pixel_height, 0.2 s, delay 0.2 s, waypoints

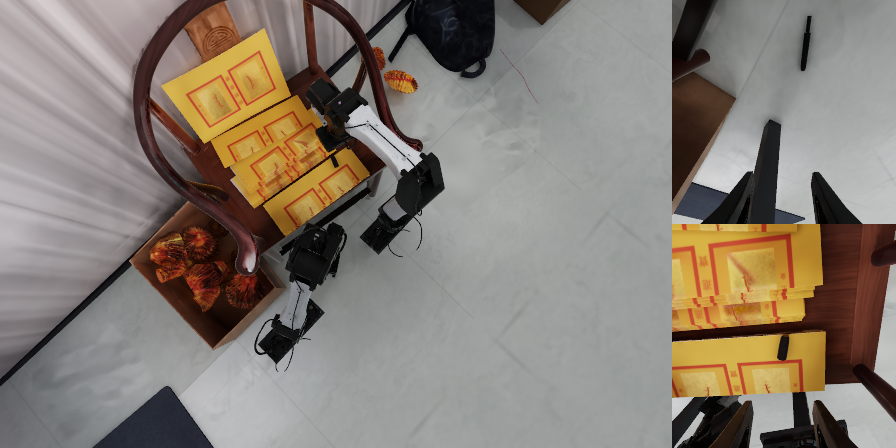R -5 973 422, -10 99 10, 85 3 53, 45. L -46 1300 80, -6 98 -18, 98 2 -21, 44. Camera 1602, 0 98 18, 100 0 0

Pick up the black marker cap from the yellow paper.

R334148596493508493499 L331264182505501496499
